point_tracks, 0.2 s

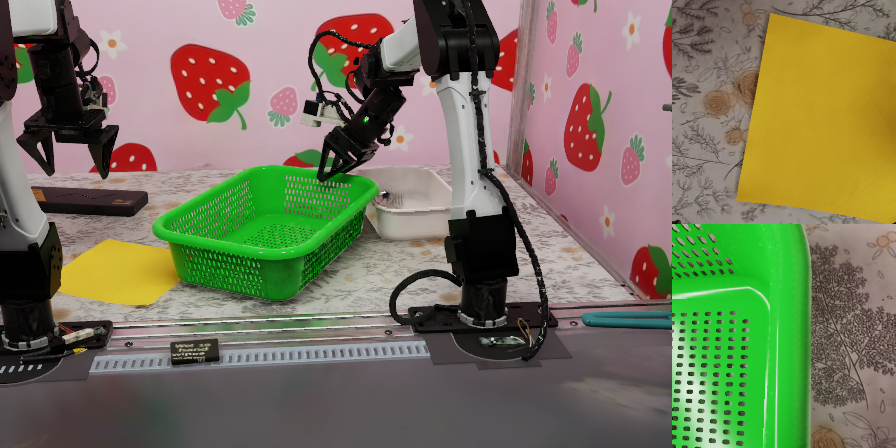R -11 -94 1356, -58 73 36, 38 -15 91, 58. L -402 -86 1145, 2 85 53, 99 7 -15, 88. Camera 514, 0 -93 -37
0: (369.2, 121.9, 1.313)
1: (321.8, 174.9, 1.321)
2: (338.2, 171.2, 1.392)
10: (59.3, 95.5, 1.081)
11: (109.2, 170.2, 1.137)
12: (44.2, 166.3, 1.153)

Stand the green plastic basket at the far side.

0: (367.2, 128.6, 1.320)
1: (320.6, 181.6, 1.331)
2: (338.0, 177.2, 1.401)
10: (59.3, 95.3, 1.082)
11: (108.7, 170.1, 1.137)
12: (44.6, 166.1, 1.153)
